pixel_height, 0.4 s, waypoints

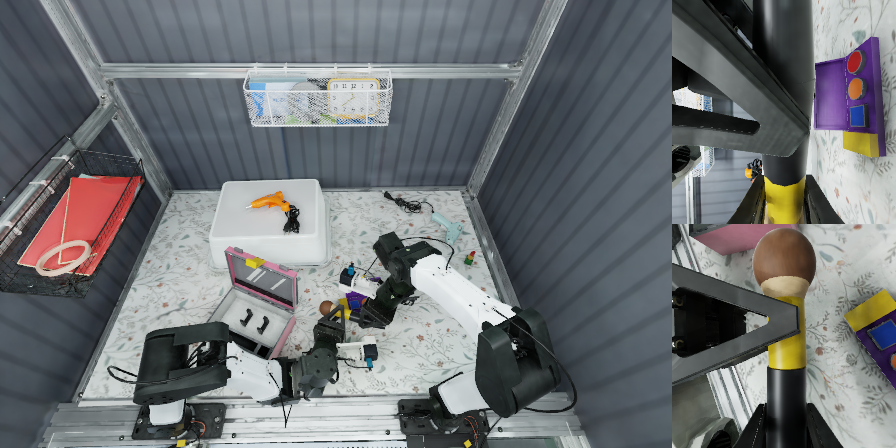R 66 745 319, -48 86 -18, 37 38 85, 24. L 5 752 338, 34 13 93, 2 99 -15, 23. Camera 867, -1 77 64, 100 1 0

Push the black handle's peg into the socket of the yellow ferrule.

R365320123501500502476 L340314114500501501513
